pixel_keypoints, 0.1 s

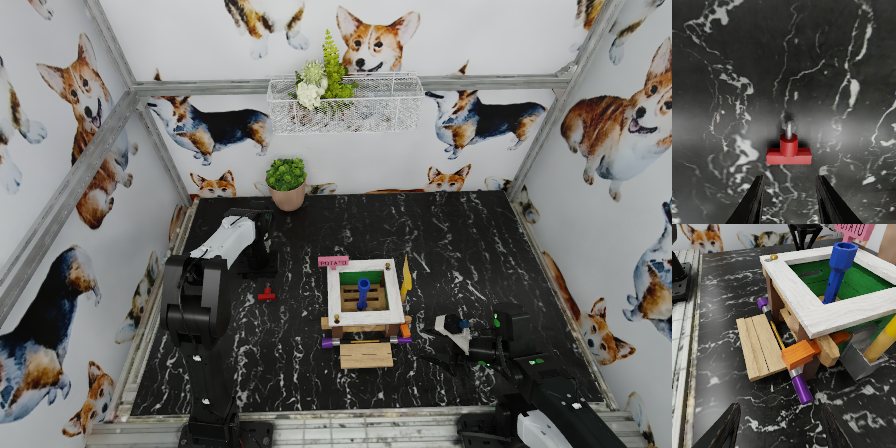R 210 272 787, -86 5 51, 32 -72 61, 61. L -198 151 951, 1 64 77, 100 -4 2, 38. Camera 891, -1 -64 -76

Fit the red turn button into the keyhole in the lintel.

R648688500589705497594652503 L421548507438583507420585507
